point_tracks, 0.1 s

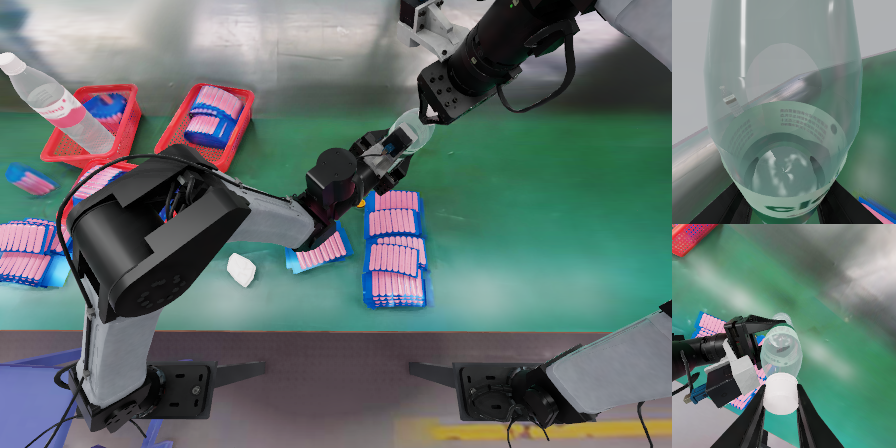R 140 -161 407, -12 9 99, 82 -54 15, 30. L 120 -152 536, 70 -65 30, 67 74 4, 53. Camera 553, -1 -41 -91
0: (489.2, 53.7, 0.289)
1: (420.6, 119.6, 0.403)
2: (447.8, 102.5, 0.411)
10: (356.4, 181.6, 0.500)
11: (412.6, 157.8, 0.538)
12: (386.9, 128.3, 0.534)

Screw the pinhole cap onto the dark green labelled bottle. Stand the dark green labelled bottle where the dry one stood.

0: (486.8, 56.0, 0.293)
1: (420.6, 115.9, 0.409)
2: (443.5, 105.7, 0.415)
10: (357.2, 179.9, 0.496)
11: (414.1, 154.7, 0.530)
12: (389.6, 126.6, 0.528)
